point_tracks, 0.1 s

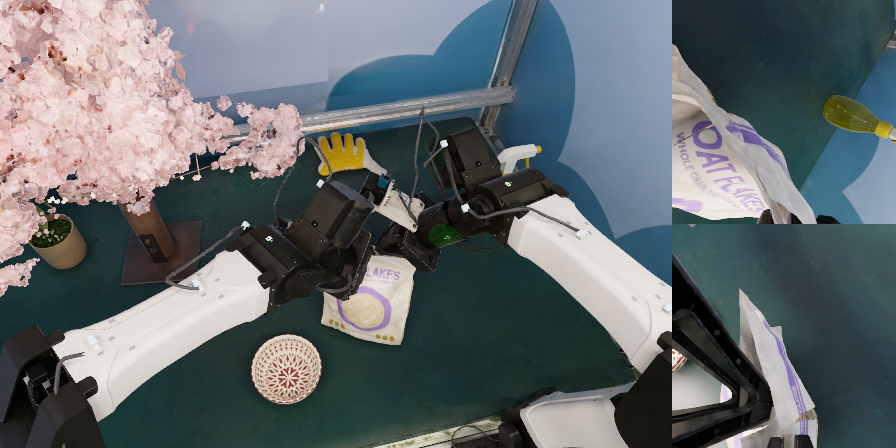R 73 33 731, -63 29 72, 34 -73 59, 8. L 38 47 729, 41 0 91, 33 -93 -15, 10. Camera 807, 1 -60 -80
0: (446.3, 222.8, 0.644)
1: (381.3, 252.9, 0.723)
2: (386.4, 239.1, 0.739)
10: (327.5, 260.6, 0.620)
11: (364.5, 245.9, 0.727)
12: (357.9, 263.9, 0.732)

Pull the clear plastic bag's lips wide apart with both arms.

0: (447.6, 224.3, 0.643)
1: (382.9, 248.2, 0.727)
2: (388.4, 237.5, 0.740)
10: (318.2, 269.5, 0.620)
11: (359.7, 256.2, 0.725)
12: (353.1, 271.9, 0.729)
